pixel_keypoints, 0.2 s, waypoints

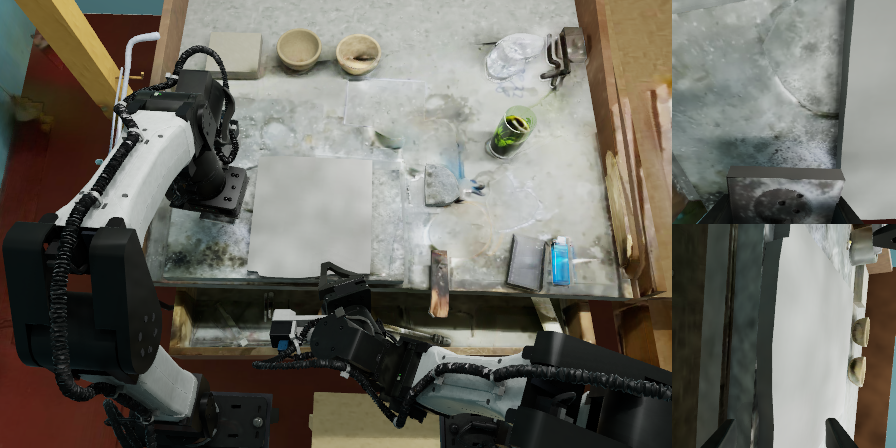R -11 89 768, -36 -54 76, -6 -80 -60, 50. L -183 -24 776, 0 39 92, 98 17 -7, 55. Camera 804, 0 -35 -94

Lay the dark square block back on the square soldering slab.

R538682411507614424507563425 L372411460410471468376462467
